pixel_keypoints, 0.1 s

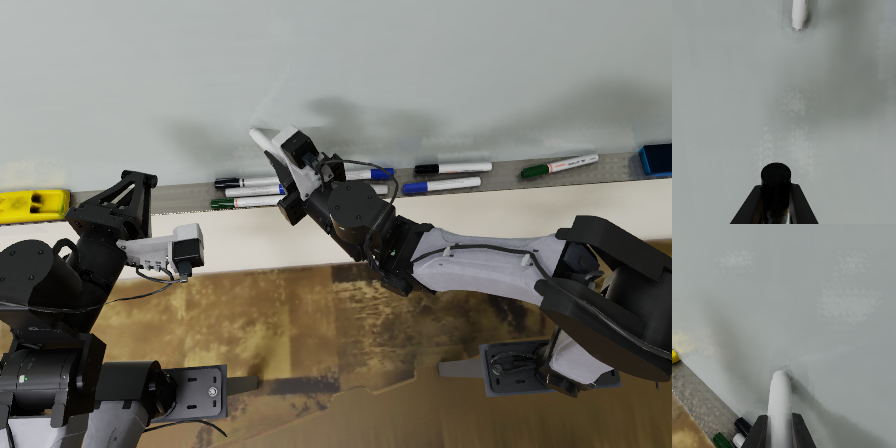R -84 -99 674, -67 -66 34, 74 -65 19, 16. L -251 -48 610, 22 -82 53, -5 53 85, 17. Camera 811, -1 -29 -96

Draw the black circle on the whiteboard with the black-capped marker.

R533472524478381513490371508 L259566500307451488302437513
